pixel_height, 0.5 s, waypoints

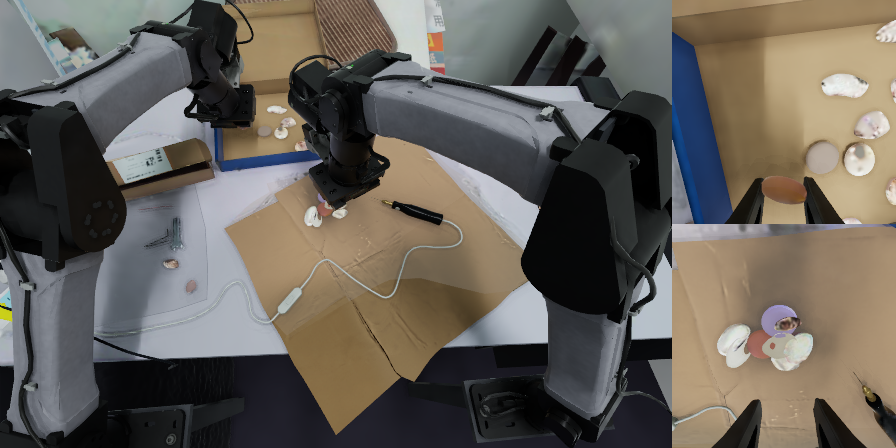R 29 495 286, -2 100 4, 84 -1 54, 40. L -178 518 476, 8 93 36, 100 -8 -2, 30. Camera 564, 3 90 43, 100 -3 0

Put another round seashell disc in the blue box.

R343205055497498498499 L243129018498500501515
